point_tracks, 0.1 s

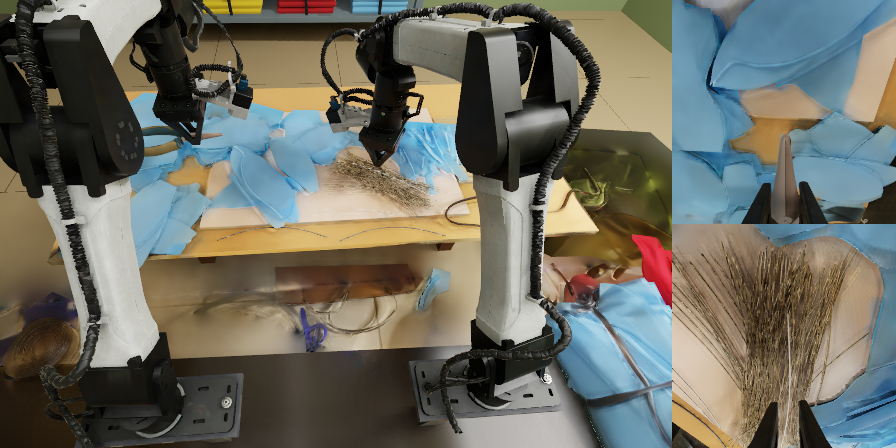R 86 -131 693, -3 57 82, 42 -74 53, 14. L -252 -160 620, -3 59 81, 12 80 -58, 18. Camera 548, 3 -58 -82
0: (388.3, 108.4, 0.594)
1: (376.0, 164.3, 0.684)
2: (382.0, 153.4, 0.702)
10: (171.8, 71.5, 0.523)
11: (194.1, 141.8, 0.608)
12: (196.7, 127.9, 0.631)

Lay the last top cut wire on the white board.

0: (388.6, 110.4, 0.599)
1: (376.4, 165.8, 0.689)
2: (382.5, 154.7, 0.707)
10: (171.7, 71.5, 0.523)
11: (194.6, 138.5, 0.614)
12: (196.0, 131.2, 0.625)
